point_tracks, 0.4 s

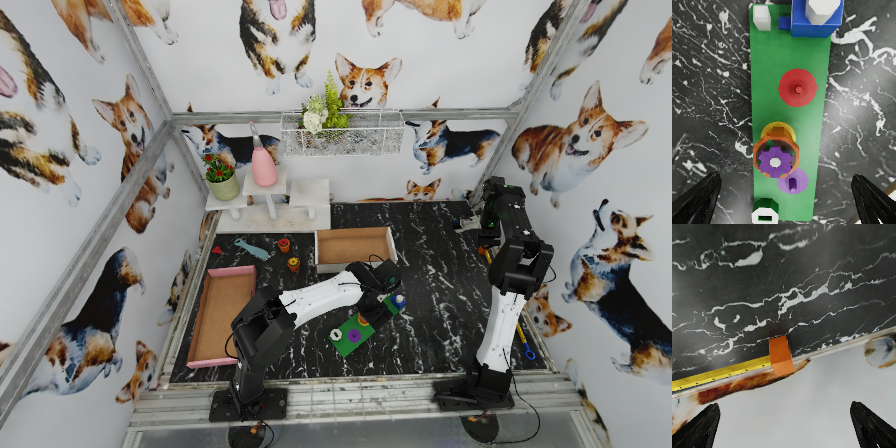R 533 42 992, 27 53 81, 19 -85 49, 91. L 100 260 833, 17 53 83, 63 59 -50, 90. Camera 895, 0 -65 -76
0: (490.7, 217.3, 0.895)
1: (485.9, 249.5, 0.964)
2: (483.5, 222.5, 1.019)
10: (366.3, 298.2, 0.733)
11: (382.4, 324.6, 0.805)
12: (357.0, 297.1, 0.861)

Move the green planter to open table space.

0: (495.8, 218.7, 0.918)
1: (495.8, 251.7, 0.974)
2: (484.5, 226.8, 1.044)
10: (366.7, 300.1, 0.742)
11: (381.9, 327.0, 0.813)
12: (356.9, 299.2, 0.870)
